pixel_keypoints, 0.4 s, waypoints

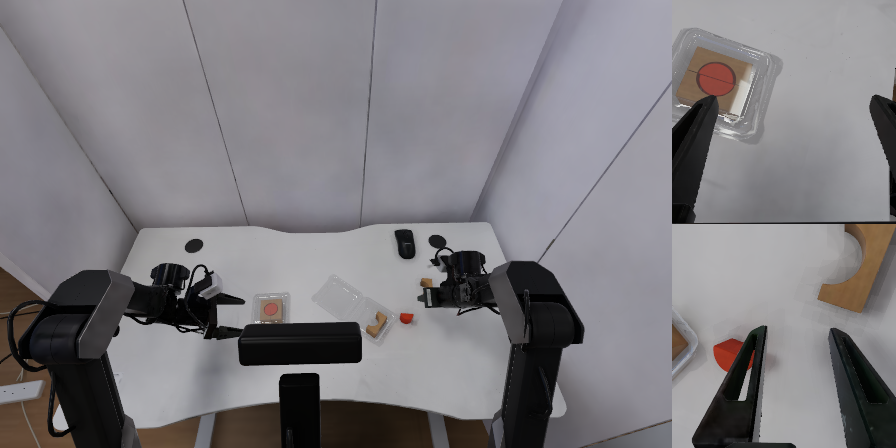R 246 201 923, -32 25 92, 95 5 32, 36. L -225 220 814, 85 21 48, 31 54 -78, 88. Camera 891, 0 -66 -75

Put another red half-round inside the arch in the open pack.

R633578526607588536623598513 L353631500408666496404612503
